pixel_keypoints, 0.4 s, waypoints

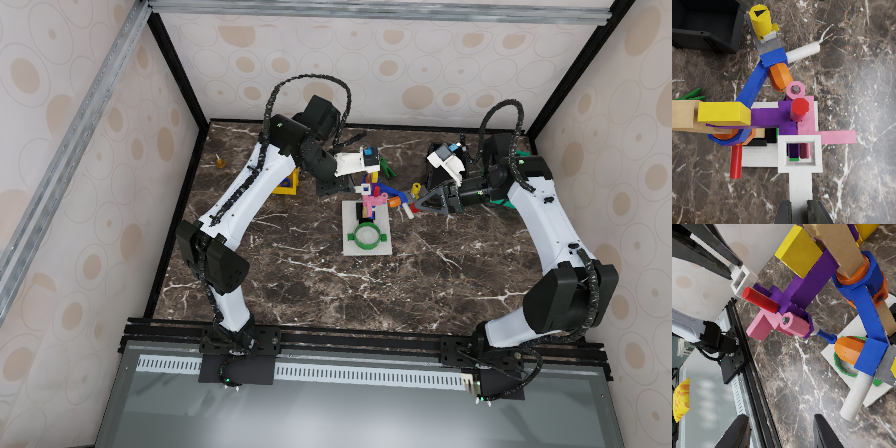R 194 -49 826, -87 18 46, 40 -27 87, 36. L 33 -83 826, 58 34 74, 3 90 -43, 11. Camera 978, 0 -47 -89

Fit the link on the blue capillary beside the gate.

R640451500583473495587463503 L482411500515453504514441498
